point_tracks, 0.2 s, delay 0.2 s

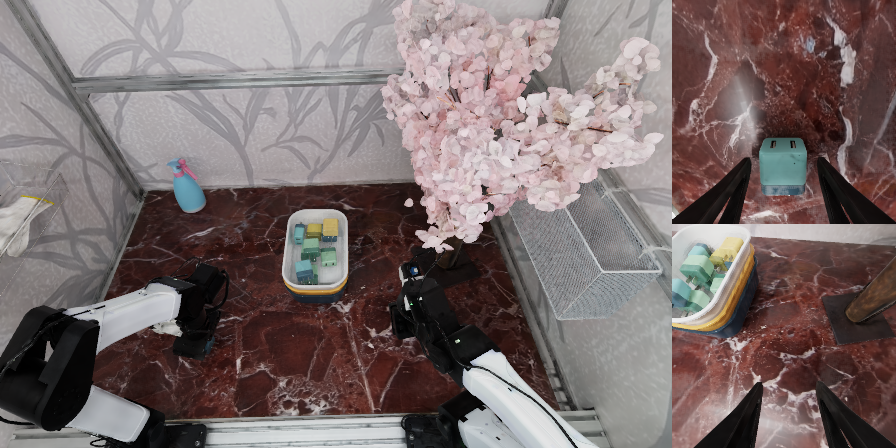R 156 182 806, -13 -9 99, 98 -18 11, 57. L -321 283 870, -15 60 78, 17 -77 62, 67. Camera 873, -2 -63 -78
0: (426.0, 325.7, 0.688)
1: (389.3, 309.2, 0.802)
2: (422.5, 302.2, 0.810)
10: (194.3, 322.4, 0.776)
11: (209.2, 324.9, 0.897)
12: (194.7, 360.0, 0.843)

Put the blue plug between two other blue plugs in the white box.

0: (426.0, 325.7, 0.688)
1: (389.4, 309.1, 0.802)
2: (422.4, 302.2, 0.810)
10: (195.1, 321.0, 0.779)
11: (206.7, 331.6, 0.887)
12: (199.4, 348.4, 0.861)
